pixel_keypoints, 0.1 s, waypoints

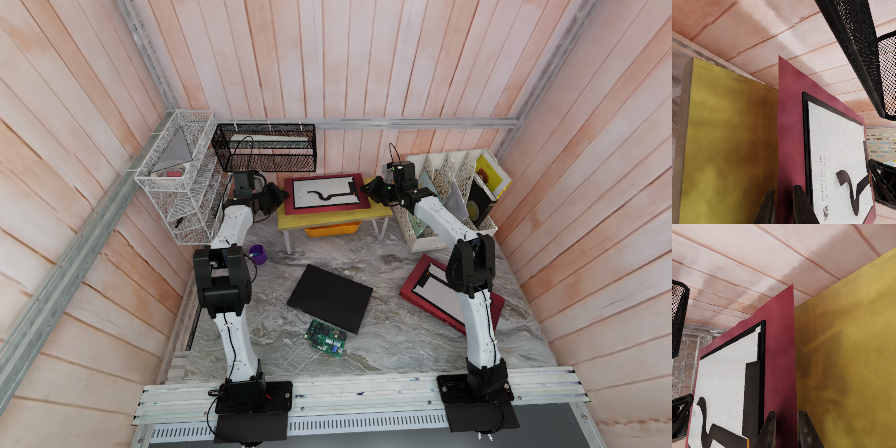R 102 -124 984, -66 -17 73, 61 45 66, 14. L -176 -99 954, 52 -23 82, 62 -56 -55, 11. Camera 896, 2 -62 -78

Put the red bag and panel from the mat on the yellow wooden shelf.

R554459515526452517530458509 L425473516452462518449467512
